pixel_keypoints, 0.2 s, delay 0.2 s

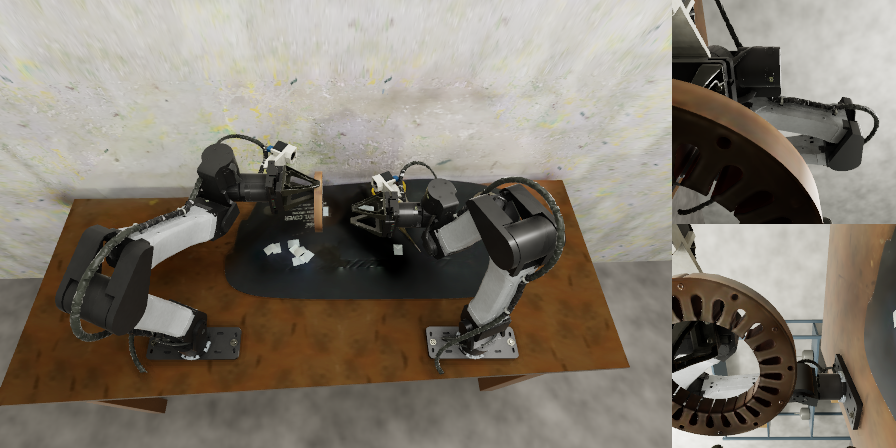R 46 -21 868, -100 -1 -1, -1 51 86, 52. L -44 -71 773, 100 1 1, 2 -51 -86, 29. Camera 894, 2 -49 -87

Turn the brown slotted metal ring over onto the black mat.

R573487500521474504519497497 L420447505479443523479453491
